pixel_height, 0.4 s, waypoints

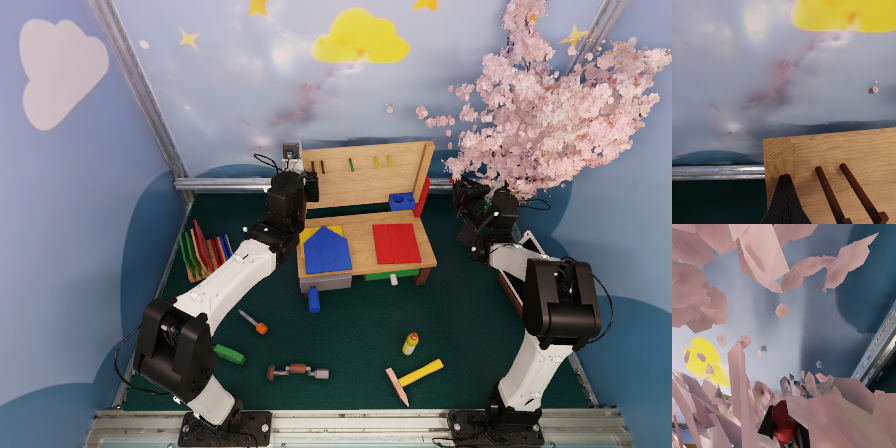R 344 631 680, -26 -4 97, 0 100 5, 15. L -82 527 608, 2 5 100, 100 -1 -2, 0. Camera 897, 1 77 63, 100 -1 0

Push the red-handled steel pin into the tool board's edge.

R453181255496500499485 L299167370500500500500
